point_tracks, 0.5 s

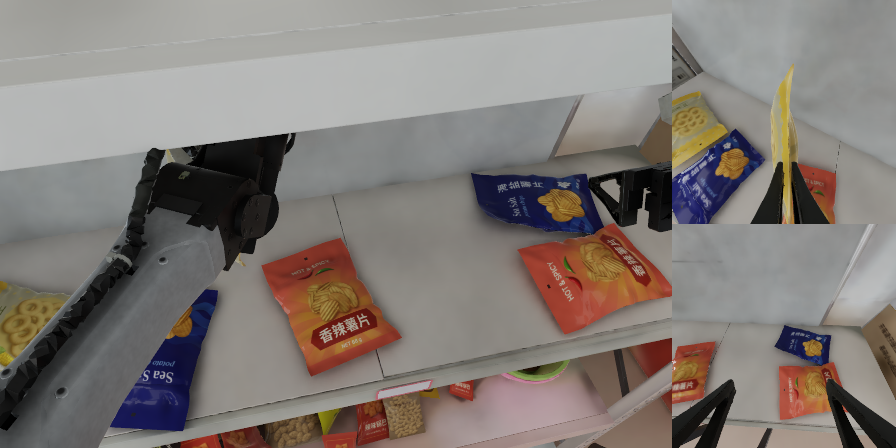R 356 -56 558, -23 -29 93, 97 -20 17, 93. L -161 -43 589, -43 -16 89, 78 -56 28, 10. Camera 682, 0 -64 -76
0: (734.1, 202.5, 0.447)
1: (591.1, 186.1, 0.549)
2: (671.6, 169.2, 0.568)
10: (230.6, 200.9, 0.483)
11: (218.8, 183.5, 0.593)
12: (198.5, 196.3, 0.585)

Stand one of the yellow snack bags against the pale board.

0: (734.1, 202.6, 0.447)
1: (591.1, 186.0, 0.549)
2: (671.8, 169.0, 0.568)
10: (193.4, 185.4, 0.501)
11: (169.0, 186.1, 0.604)
12: (157.4, 203.2, 0.595)
